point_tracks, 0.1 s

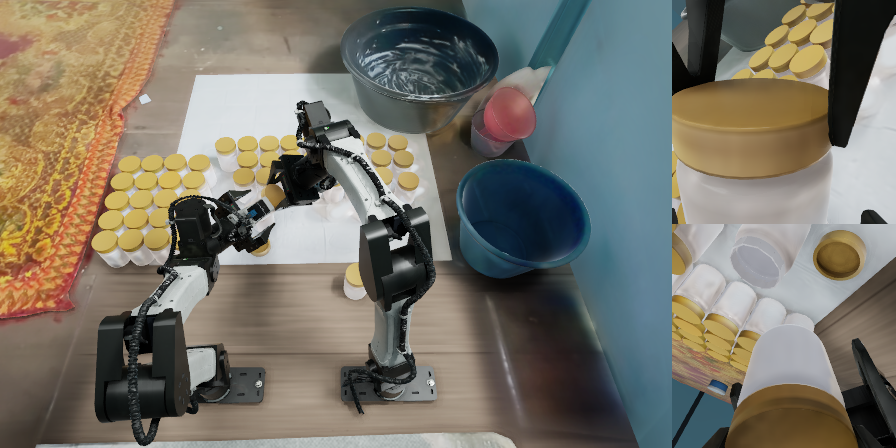R -129 -62 859, -67 37 64, 34 92 -18, 56. L -174 -32 892, 53 -48 70, 56 82 13, 87. Camera 891, 3 -55 -83
0: (311.2, 169.6, 0.782)
1: (270.9, 179.4, 0.866)
2: (281.8, 211.2, 0.852)
10: (219.4, 236.6, 0.808)
11: (272.4, 229.3, 0.899)
12: (244.4, 190.1, 0.885)

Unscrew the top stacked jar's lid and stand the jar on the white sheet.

0: (311.3, 169.6, 0.782)
1: (273.8, 187.9, 0.862)
2: (278.9, 202.6, 0.856)
10: (218.6, 234.7, 0.806)
11: (266.5, 219.6, 0.895)
12: (248.4, 194.9, 0.885)
